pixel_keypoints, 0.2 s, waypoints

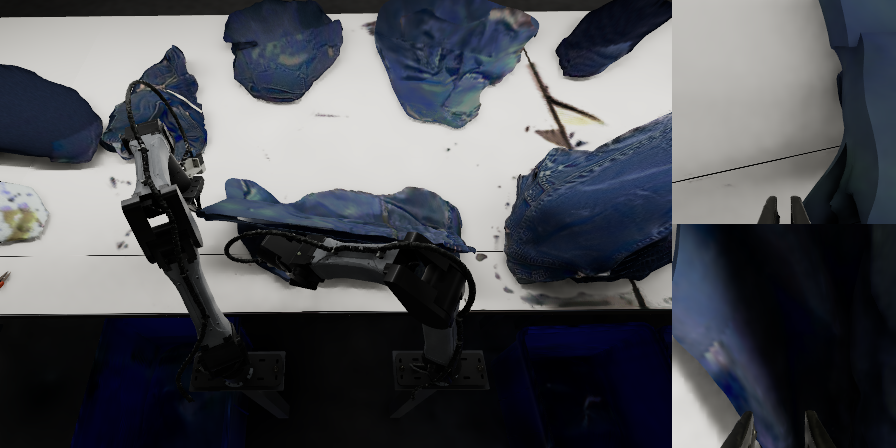R -65 98 977, 0 3 100, 21 -98 3, 29. L -358 -40 1006, 16 57 81, 98 1 -21, 9. Camera 952, -1 -52 -85

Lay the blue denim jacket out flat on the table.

R471563510472574508477541509 L338430500365477501357477499
